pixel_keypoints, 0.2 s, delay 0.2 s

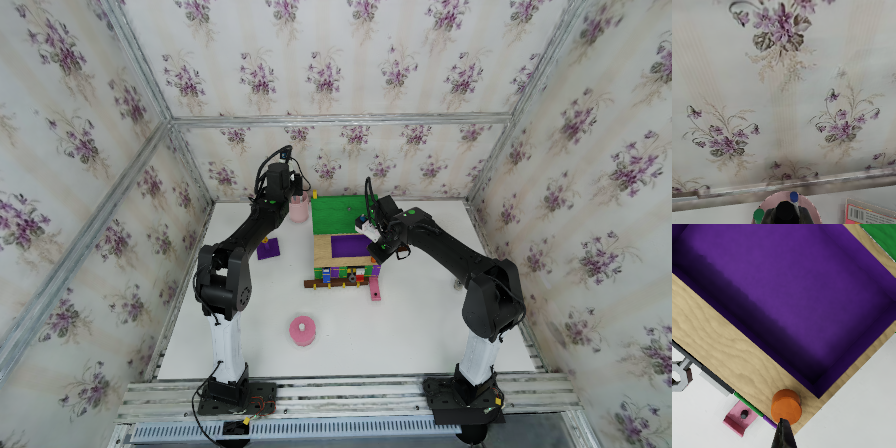R 127 97 880, -22 43 88, 71 -55 44, 0. L -153 -168 944, 5 -55 83, 100 6 -2, 13. Camera 884, 0 -64 -77

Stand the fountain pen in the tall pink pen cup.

R554524498537548498541543498 L450450527459417504453417504
